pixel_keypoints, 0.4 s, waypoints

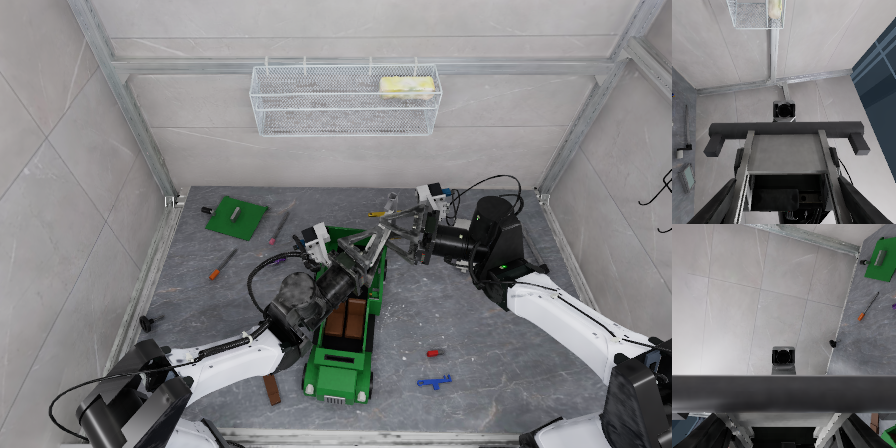R 92 11 722, -96 -18 20, 10 47 88, 70. L 74 33 712, 69 -67 27, -10 -47 -88, 70. Camera 899, 0 -63 -78

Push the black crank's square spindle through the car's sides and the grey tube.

R625530497559491488557530504 L495596500540518527541536478
